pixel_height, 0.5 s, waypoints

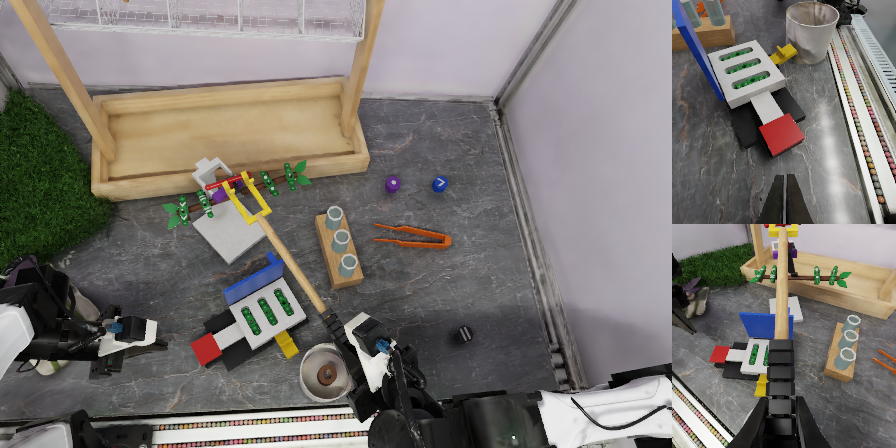R 88 633 118, -54 47 70, 79 1 61, 20. L -205 772 133, 84 55 5, 6 0 -100, 0. Camera 865, 10 90 43, 99 -11 0

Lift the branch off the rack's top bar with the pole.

R331325229499498498480 L158346093
